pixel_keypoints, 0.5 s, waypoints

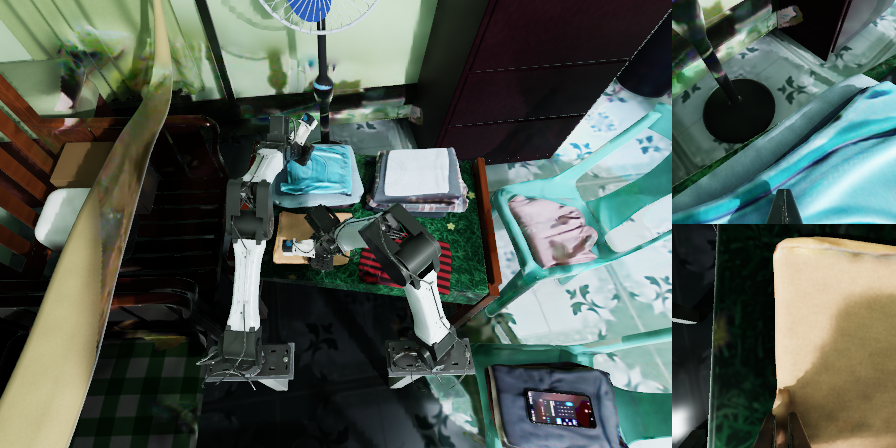R -74 107 1077, -43 37 83, 4 -91 42, 9. L -88 -247 1185, 44 -23 87, 80 53 -27, 0. Camera 1029, 0 -48 -88

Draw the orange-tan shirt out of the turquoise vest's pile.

R491547491472570490473561487 L453396507475400510470395510
